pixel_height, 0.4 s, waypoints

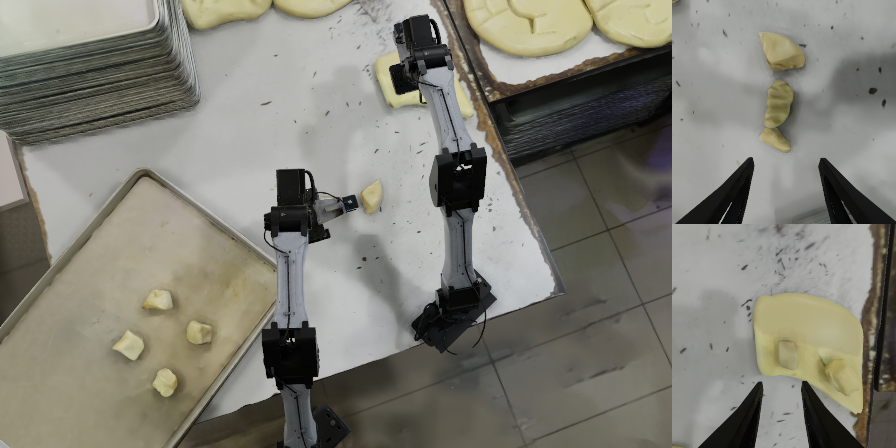R 168 1358 635, -8 96 28, 96 -1 28, 42. L -40 1369 315, 26 93 26, 28 19 -94, 67. Camera 1459, 0 98 21, 100 0 0

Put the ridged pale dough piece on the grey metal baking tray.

R408080101500500500501 L328206084500514503501
